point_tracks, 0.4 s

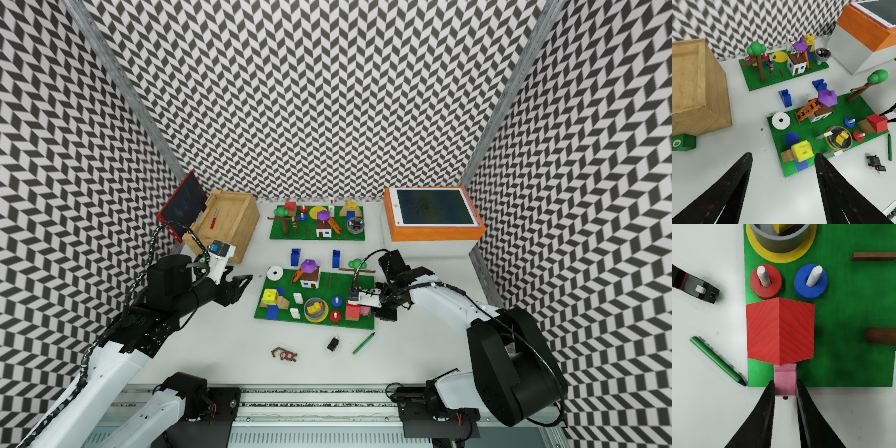R 108 264 754, -38 55 74, 9 -78 62, 20. L -257 132 650, 38 -17 91, 90 30 -32, 62. Camera 795, -1 -64 -77
0: (392.8, 297.0, 0.665)
1: (371.1, 316.5, 0.742)
2: (371.1, 303.6, 0.766)
10: (198.8, 293.3, 0.541)
11: (251.2, 279.5, 0.637)
12: (227.3, 268.3, 0.663)

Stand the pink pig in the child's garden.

0: (388.3, 298.3, 0.668)
1: (367.9, 315.7, 0.749)
2: (368.1, 306.9, 0.766)
10: (198.8, 293.3, 0.541)
11: (251.3, 279.5, 0.637)
12: (227.2, 268.2, 0.663)
